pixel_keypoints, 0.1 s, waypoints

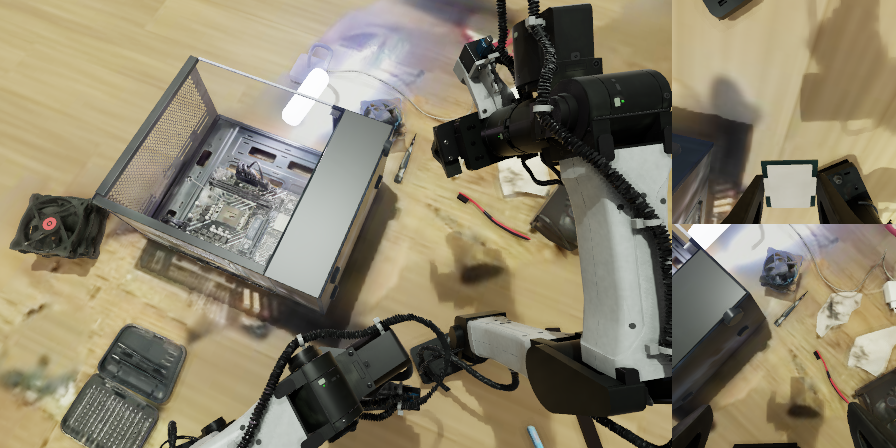R 189 -120 558, -16 -11 98, 93 -34 11, 94. L 9 257 613, 11 37 92, -12 92 -36, 37. Camera 803, 0 -34 -94

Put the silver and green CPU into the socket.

R682359500 L464719413488748427478697429
